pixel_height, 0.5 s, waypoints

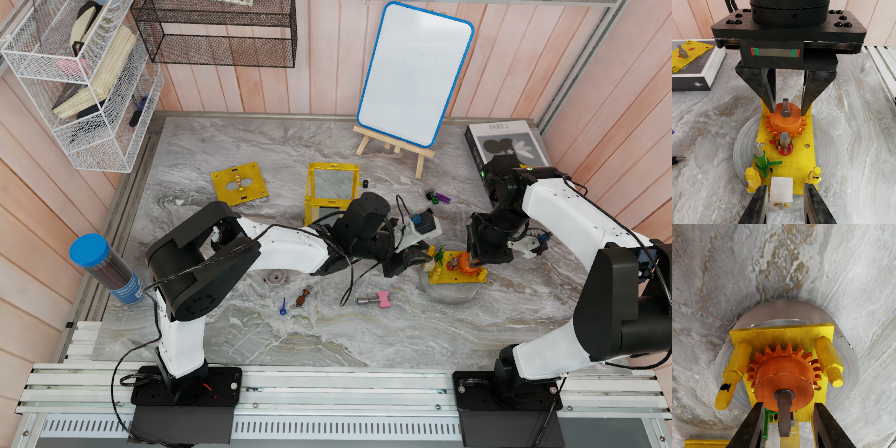R 306 739 395, -10 100 0, -2 -1 -100, 30. L 197 710 388, 91 41 10, 10 1 -99, 23. Camera 839, 2 84 54, 100 -2 0

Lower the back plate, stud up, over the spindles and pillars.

R482246139502499500501 L425253129500500500501
